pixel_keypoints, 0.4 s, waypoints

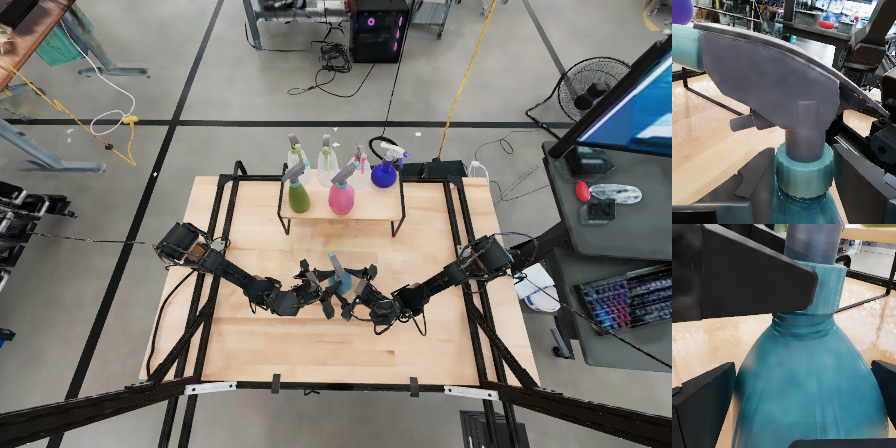R 13 177 831, -82 -39 42, 55 -76 35, 71. L 7 157 786, 87 -37 34, 50 70 -51, 28. Camera 928, 0 -42 -91

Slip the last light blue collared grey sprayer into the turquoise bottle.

R537613500500595508509573492 L467610515505585516501575495
